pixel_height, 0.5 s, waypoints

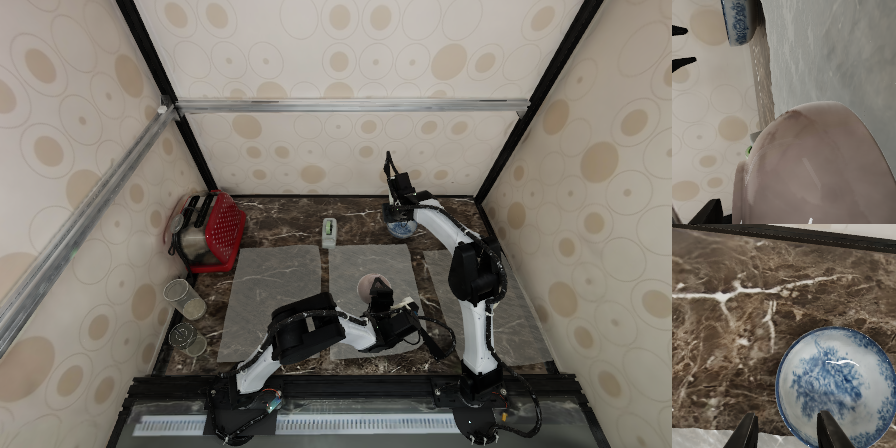R 206 756 662, -2 83 56, 99 -4 10, 32. L 133 830 405, -1 31 95, -5 95 -31, 74. Camera 881, 0 77 63, 100 0 0

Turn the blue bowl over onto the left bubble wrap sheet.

R392216122499500500499 L377301061478499498501
